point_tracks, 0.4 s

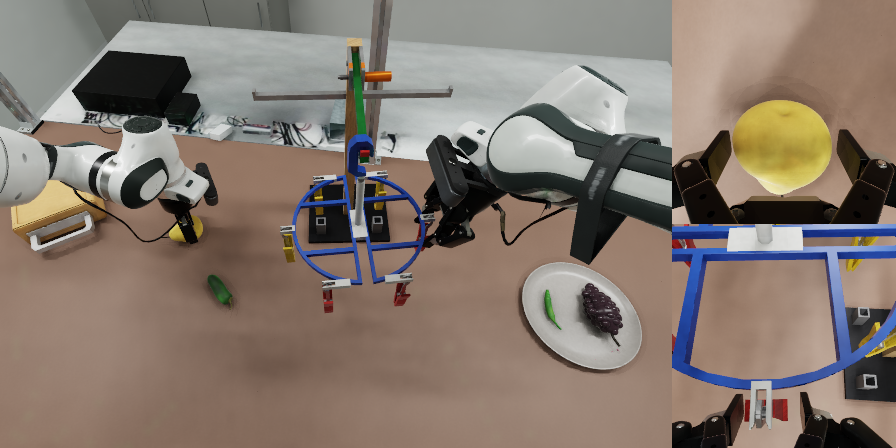R 168 14 692, -45 54 71, -10 -82 57, 52. L -393 16 981, -6 59 80, 43 74 -52, 88. Camera 839, 0 -57 -82
0: (469.2, 193.3, 0.607)
1: (429.0, 247.5, 0.672)
2: (420.1, 216.2, 0.713)
10: (177.5, 201.3, 0.884)
11: (194.9, 245.4, 0.953)
12: (186.1, 215.4, 1.009)

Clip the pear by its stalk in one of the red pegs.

0: (470.0, 193.8, 0.606)
1: (429.4, 247.2, 0.671)
2: (421.0, 217.8, 0.710)
10: (177.6, 201.2, 0.885)
11: (194.8, 244.8, 0.954)
12: (186.2, 215.8, 1.008)
